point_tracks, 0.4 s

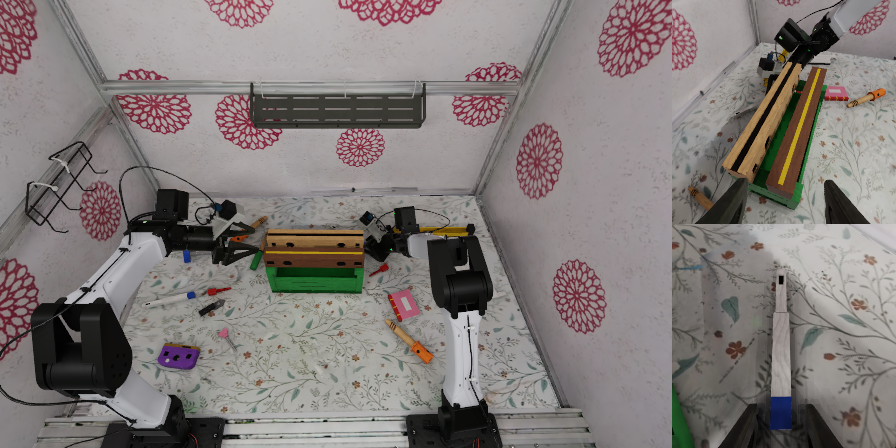R 95 64 1070, -61 8 79, 58 -64 51, 35. L -204 39 808, 87 6 49, 29 74 -61, 57. Camera 881, -1 -64 -77
0: (394.3, 243.0, 0.975)
1: (361.3, 250.1, 1.055)
2: (370.5, 238.5, 1.084)
10: (197.9, 238.3, 0.750)
11: (253.7, 252.8, 0.785)
12: (249.2, 228.2, 0.832)

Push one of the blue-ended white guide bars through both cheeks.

0: (394.2, 242.9, 0.976)
1: (364.3, 246.1, 1.065)
2: (367.6, 241.9, 1.075)
10: (197.9, 238.3, 0.750)
11: (253.7, 252.9, 0.785)
12: (249.2, 228.1, 0.832)
